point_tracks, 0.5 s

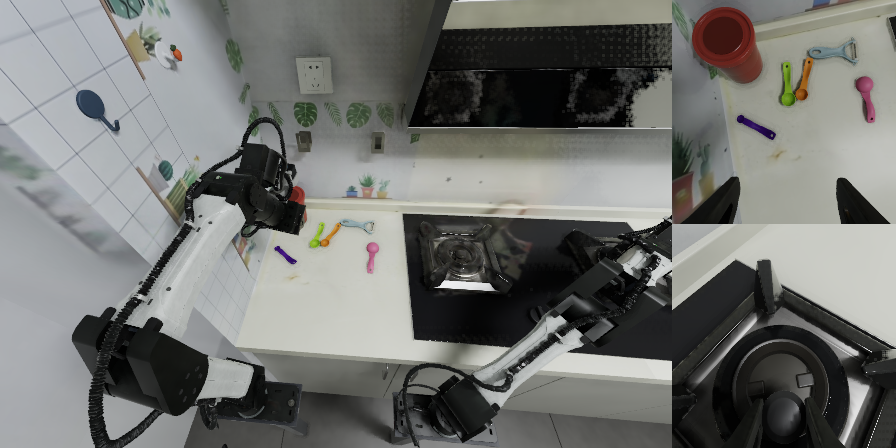R 823 100 737, 69 12 72, 50 63 -59, 30. L -116 -9 649, 19 17 97, 95 20 -23, 67. Camera 718, -4 -66 -75
0: (640.3, 259.1, 0.652)
1: (624.6, 253.9, 0.752)
2: (645.7, 266.8, 0.723)
10: (266.0, 209.3, 0.533)
11: (304.9, 223.9, 0.639)
12: (272.0, 216.8, 0.659)

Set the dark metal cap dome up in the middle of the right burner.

0: (638.6, 259.4, 0.662)
1: (629.3, 257.7, 0.754)
2: (637.5, 262.8, 0.742)
10: (265.9, 209.3, 0.533)
11: (304.9, 224.0, 0.639)
12: (272.0, 216.9, 0.659)
